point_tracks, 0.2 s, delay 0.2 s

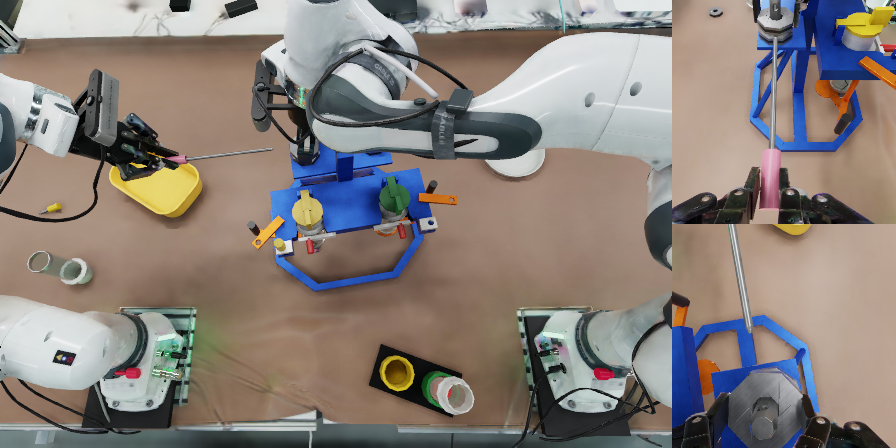R -64 -158 723, -15 33 93, 1 -94 33, 58. L -324 -123 690, 61 16 77, 17 93 -33, 16. Camera 934, -2 -33 -94
0: (309.8, 109.7, 0.611)
1: (304.1, 163.6, 0.710)
2: (305.7, 130.2, 0.736)
10: (100.8, 139.4, 0.597)
11: (170.2, 168.8, 0.684)
12: (170.0, 152.9, 0.696)

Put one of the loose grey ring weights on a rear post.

0: (309.0, 110.6, 0.614)
1: (304.2, 155.5, 0.719)
2: (304.9, 139.2, 0.732)
10: (100.7, 139.3, 0.597)
11: (170.1, 165.3, 0.687)
12: (170.0, 156.2, 0.694)
